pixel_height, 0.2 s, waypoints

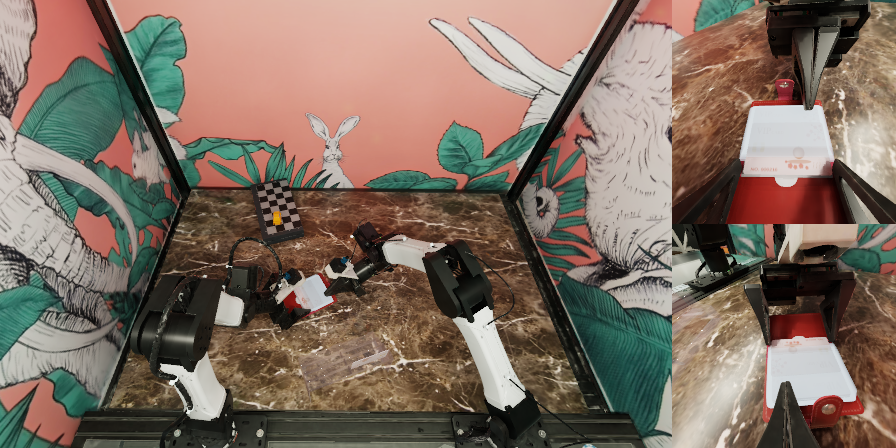R -6 853 456, -82 42 -39, -42 2 91, 0. L -89 860 443, 73 56 40, 48 1 -88, 93. Camera 878, 1 77 64, 100 -2 0

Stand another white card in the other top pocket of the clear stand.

R329293023 L299298016499500499501
